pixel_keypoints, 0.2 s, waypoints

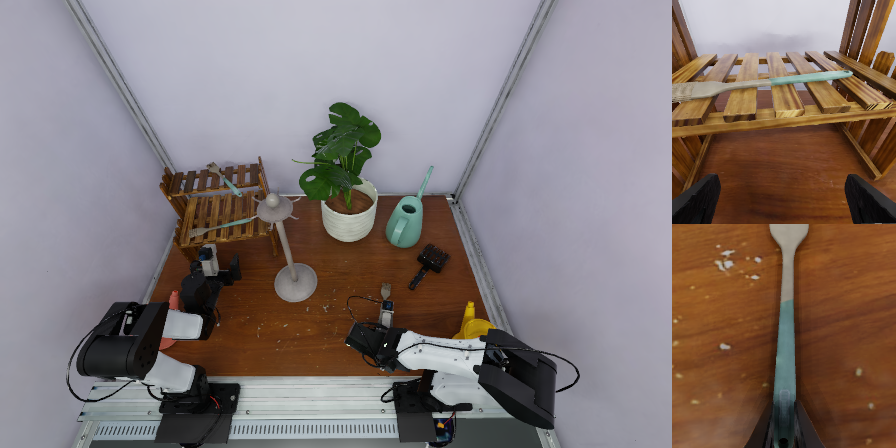R 135 334 853, 10 12 99, 98 14 -12, 15. L -366 107 906, -3 -66 75, 100 -3 2, 91. Camera 892, -1 -62 -78

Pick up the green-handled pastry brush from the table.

R547684499542664498548667500 L375596500
